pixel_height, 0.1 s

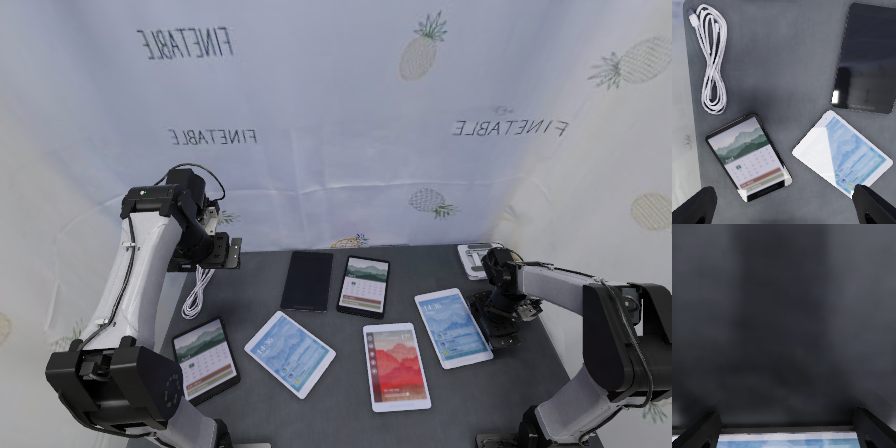R 357 798 349, 1 100 0, 18 -1 -98, 90. L -280 562 397, -1 97 23, 100 0 4, 92. Camera 812, -2 74 67, 100 3 0

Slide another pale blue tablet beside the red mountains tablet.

R481332012499507501501 L215265249
